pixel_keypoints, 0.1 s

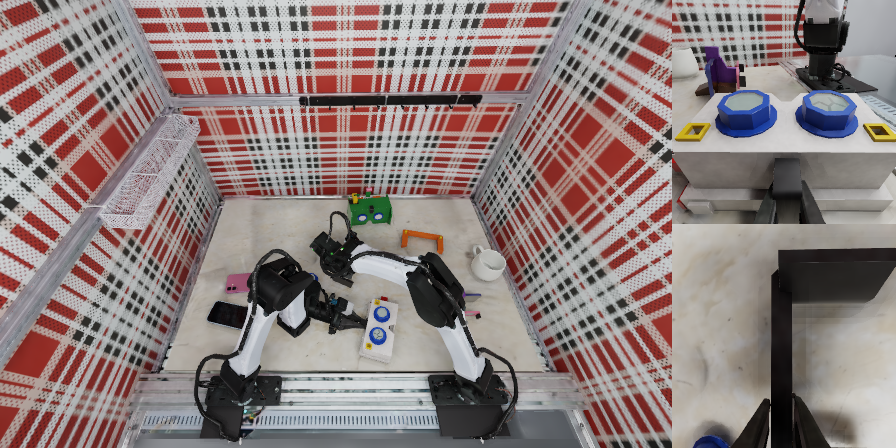R 12 143 957, 0 18 98, 92 38 -7, 14. L 76 305 839, 96 26 -10, -27 75 -60, 16. Camera 885, 0 -63 -77

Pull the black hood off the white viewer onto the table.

R504562517500563514505566515 L488630500524652506525643494
